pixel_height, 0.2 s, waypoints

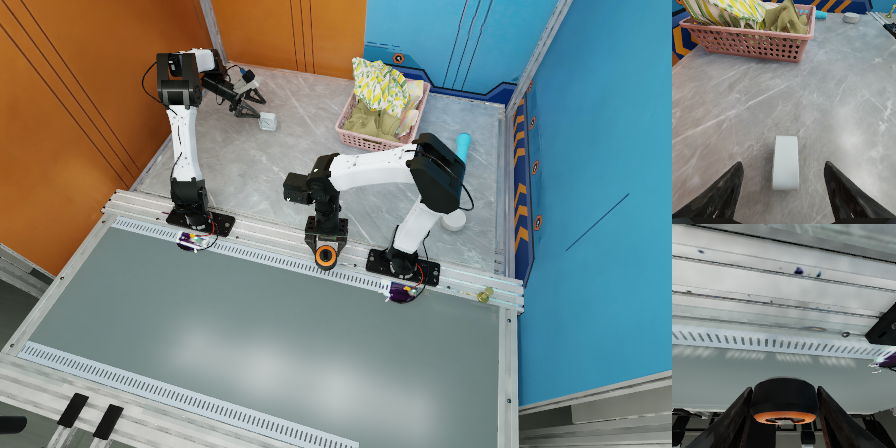R -28 814 439, -3 94 -34, 99 -1 -11, 58. L -266 806 994, 85 51 -13, -14 -2 -99, 74. Camera 888, 0 84 54, 100 0 0

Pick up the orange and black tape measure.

R327251078499500501459 L260108084500500500502
